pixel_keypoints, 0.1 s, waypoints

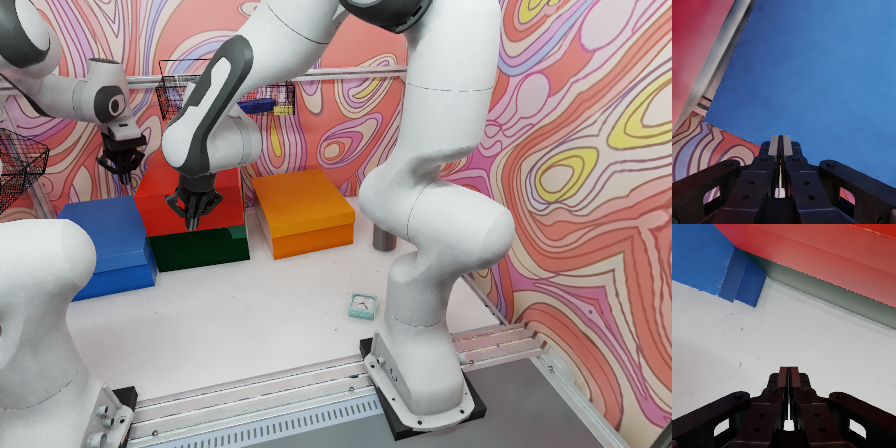R -337 -4 872, -31 79 53, 76 -13 64, 1. L -622 -135 1100, -17 80 57, -69 32 -65, 1. Camera 644, 0 -86 -52

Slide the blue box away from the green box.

R346429489339495496345493490 L280382518283437519287436513
